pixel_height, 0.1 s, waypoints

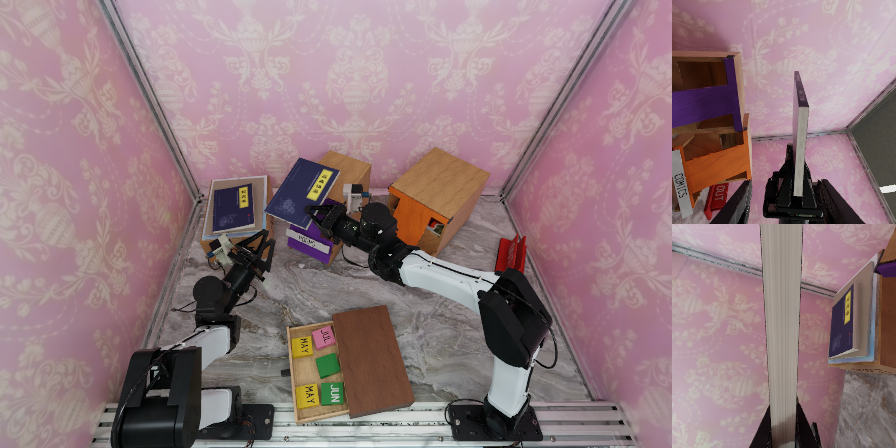R -61 585 521, -84 1 54, 15 96 22, 10. L -165 627 468, 50 -21 84, -13 -98 -17, 49. Camera 885, 0 77 63, 100 0 0

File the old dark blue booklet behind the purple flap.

R310211300500500500490 L267233275506500500499
